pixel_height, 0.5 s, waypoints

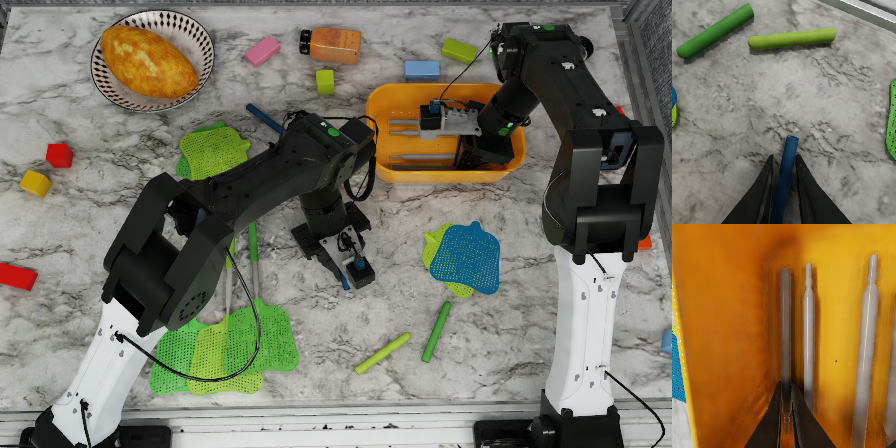R 217 832 426, -34 91 -22, 1 24 97, 8. L 25 836 249, 25 85 -46, -88 1 -47, 22. Camera 850, 2 93 36, 100 -2 0

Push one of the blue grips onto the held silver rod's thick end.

R460166013499500499492 L343268021502498499486
